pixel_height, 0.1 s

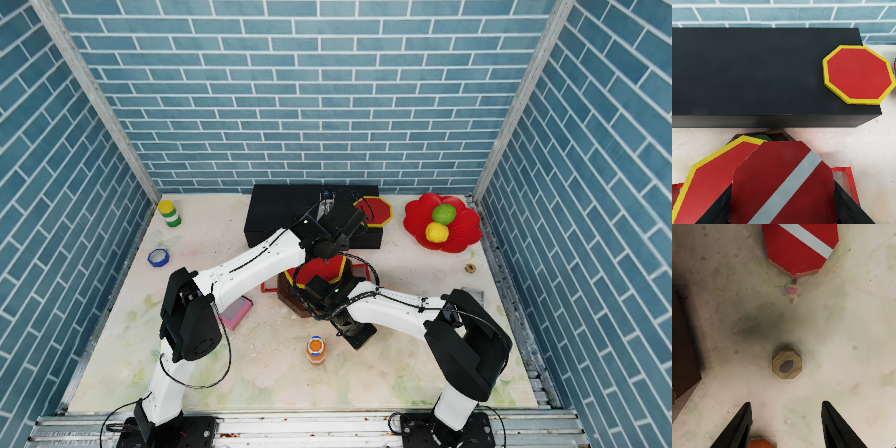R 60 825 333, 18 97 18, 66 1 -75, 48. L -14 683 536, 0 70 72, 100 -2 1, 57. Camera 890, 1 77 64, 100 -1 0

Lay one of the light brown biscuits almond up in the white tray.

R355331058501498501501 L328233207500500500488
